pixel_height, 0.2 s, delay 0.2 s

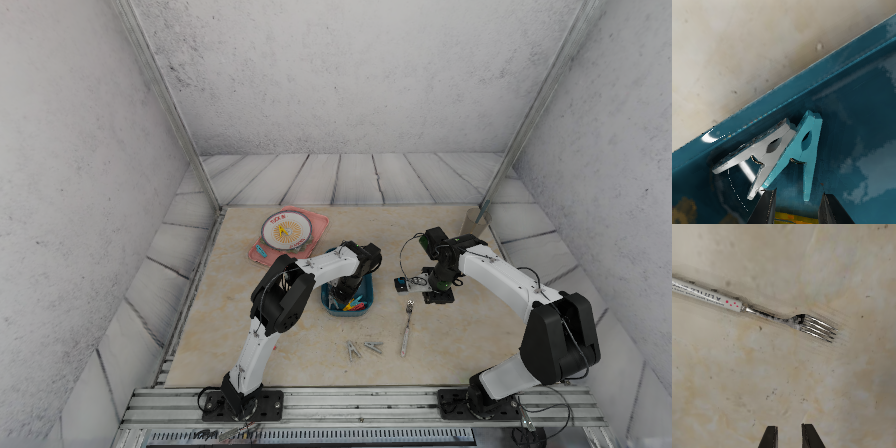R 261 757 387, -8 100 0, -1 -1 100, 15. L 10 842 439, -18 98 8, 52 3 85, 23. Camera 879, -1 74 67, 100 1 0

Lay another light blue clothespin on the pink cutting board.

R428299121500500500499 L342298016502502499500
